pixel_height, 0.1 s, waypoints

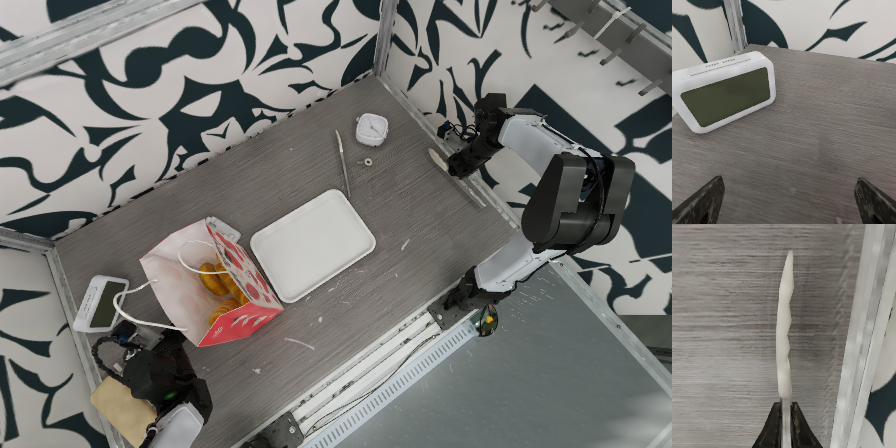R 338 701 393, -8 99 11, 81 0 58, 8. L -427 682 -7, -66 40 64, 69 -3 72, 92. Camera 750, 0 95 32, 100 0 0

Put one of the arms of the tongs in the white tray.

R456170065498499499495
